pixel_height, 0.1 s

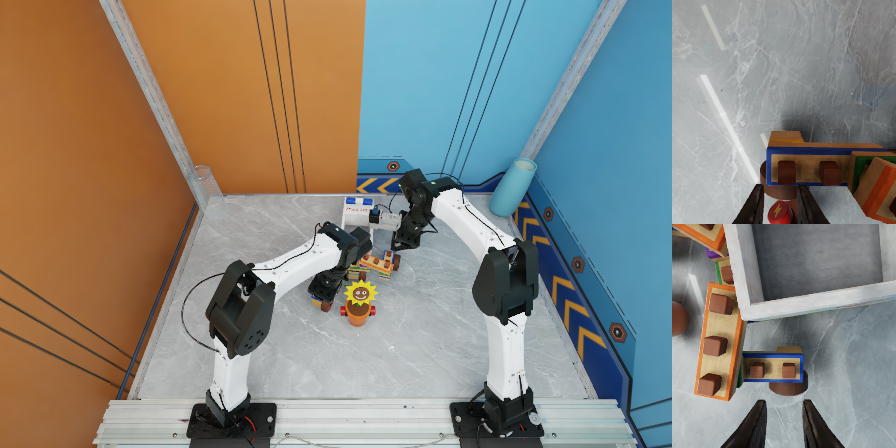R 164 735 550, -31 95 8, 24 0 97, 26. L -47 773 417, -25 96 9, 41 2 91, 24. Camera 871, -1 76 65, 100 1 0

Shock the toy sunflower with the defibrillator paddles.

R395244136500500500501 L320292091502501500501
